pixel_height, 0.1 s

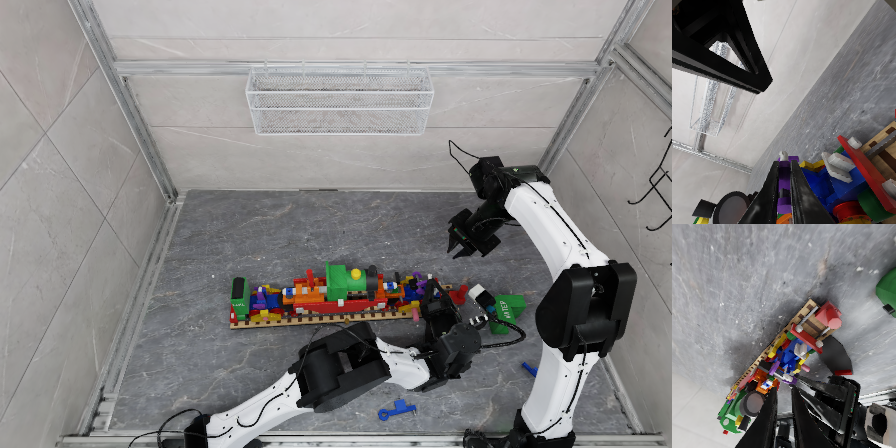R 277 707 507, -27 96 6, 63 22 -75, 14. L 232 767 454, -8 0 100, 50 86 4, 12. Camera 888, 1 77 64, 100 -1 0

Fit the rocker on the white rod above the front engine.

R455252181500500500499 L432287109500500500488
